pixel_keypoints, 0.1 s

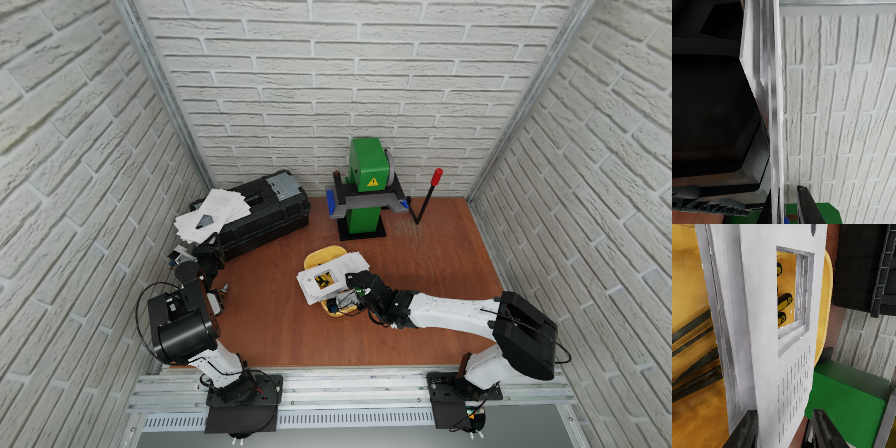R 44 178 856, -41 -17 90, -27 -92 -30, 33. L -381 42 860, -2 -79 61, 4 -61 -79, 12. Camera 900, 3 -62 -79

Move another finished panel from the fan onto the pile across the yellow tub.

R534602508521607507514580522 L371570502380517508382523497
